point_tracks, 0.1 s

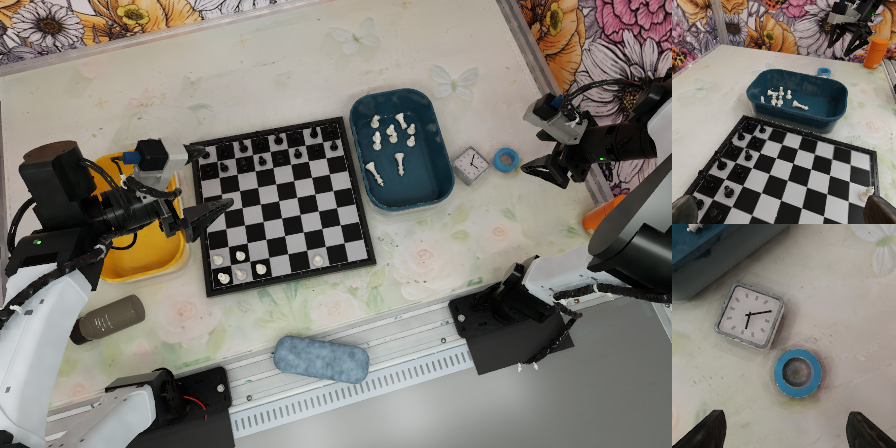R 357 -128 768, -50 -4 86, 49 -83 25, 71. L -180 -67 620, 83 -37 41, 51 82 -27, 91. Camera 792, 0 -29 -96
0: (606.4, 143.9, 0.664)
1: (526.3, 172.8, 0.756)
2: (545.6, 132.4, 0.779)
10: (125.3, 207.6, 0.570)
11: (228.1, 208.9, 0.605)
12: (195.2, 148.1, 0.635)

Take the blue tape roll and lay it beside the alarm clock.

0: (605.9, 144.3, 0.664)
1: (525.8, 173.9, 0.755)
2: (544.8, 133.4, 0.780)
10: (125.4, 207.7, 0.570)
11: (228.4, 209.4, 0.604)
12: (195.2, 147.9, 0.635)
